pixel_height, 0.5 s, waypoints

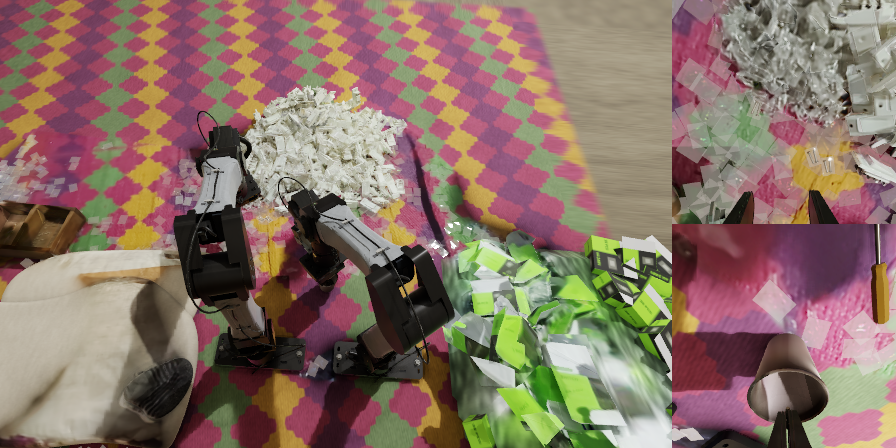R 0 830 351, 4 100 -5, 77 0 64, 3. L -226 804 533, -12 96 26, 83 -5 55, 34. Camera 907, 2 86 51, 100 -2 0

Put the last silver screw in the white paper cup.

R329278053505506503497 L260206073499459499499
